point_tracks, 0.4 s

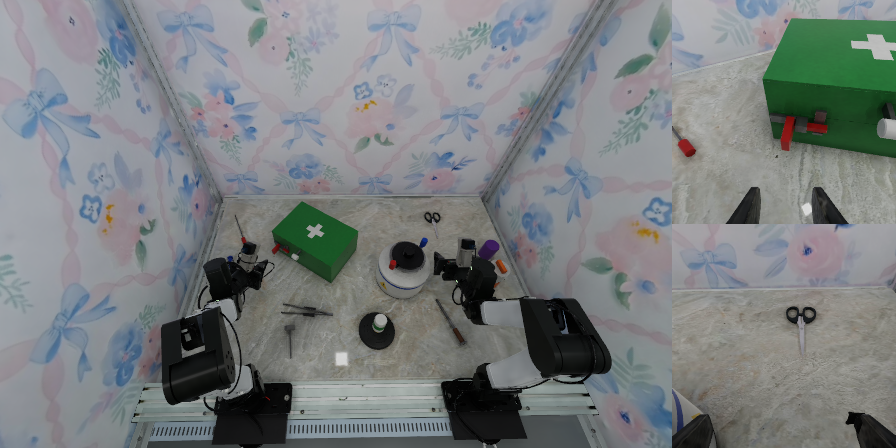R 380 103 933, -5 -52 85, 100 -1 5, 92. L -245 120 905, 32 -42 85, 93 33 -19, 35. Camera 902, 1 -61 -79
0: (466.0, 280.0, 0.831)
1: (433.5, 255.2, 0.930)
2: (466.4, 254.8, 0.936)
10: (237.4, 283.2, 0.804)
11: (267.9, 264.0, 0.900)
12: (253.1, 257.9, 0.911)

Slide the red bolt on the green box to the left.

10: (232.8, 270.7, 0.835)
11: (267.0, 259.0, 0.926)
12: (255.1, 251.3, 0.943)
